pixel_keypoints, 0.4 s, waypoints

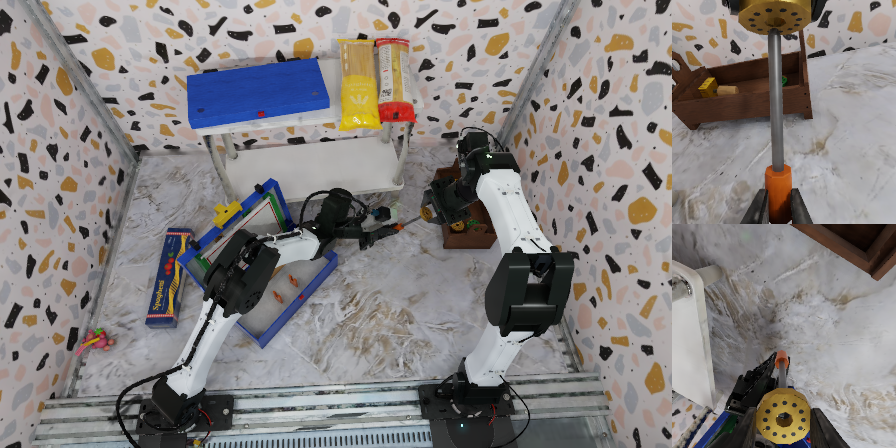R 220 -27 941, -36 30 88, 38 91 -16, 36. L 149 12 1028, 95 2 30, 9 93 -36, 15. Camera 949, 0 -53 -85

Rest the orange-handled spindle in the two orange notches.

R619456512587478507590489514 L514505500558512503556501498
